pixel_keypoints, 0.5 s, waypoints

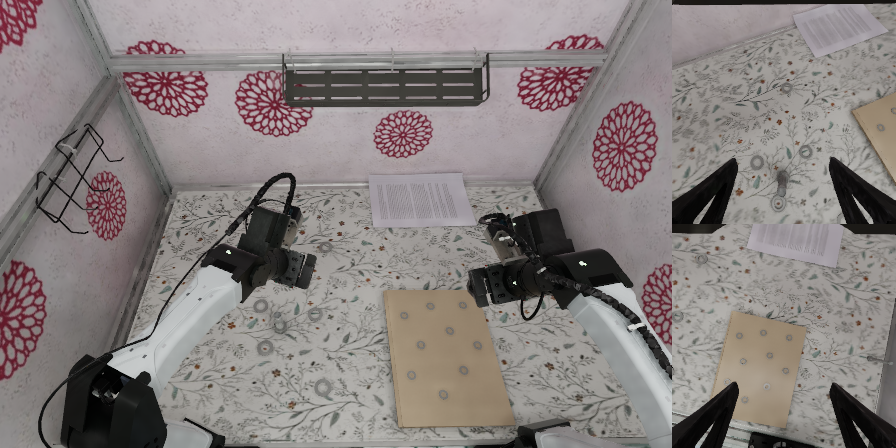R 307 116 770, -10 21 97, 97 -18 14, 94. L -100 78 838, 20 4 98, 94 28 -20, 94. Camera 882, -1 -64 -77

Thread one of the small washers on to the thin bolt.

R699600461637630458692611460 L439572415485611408437572429
